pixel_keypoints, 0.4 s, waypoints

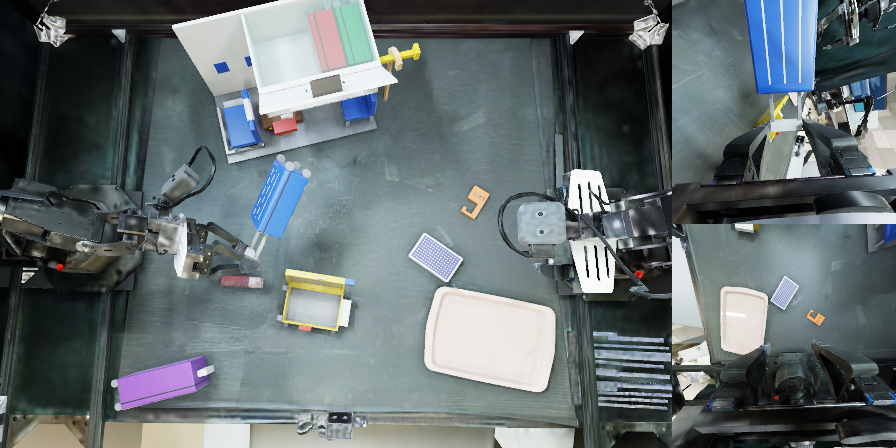R 289 24 663, -29 15 95, 1 -99 16, 63. L -132 50 711, 91 16 39, 33 33 -89, 45. Camera 867, -1 -17 -99

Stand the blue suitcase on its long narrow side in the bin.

R771507500703570500699481501 L368543479454526438452525437
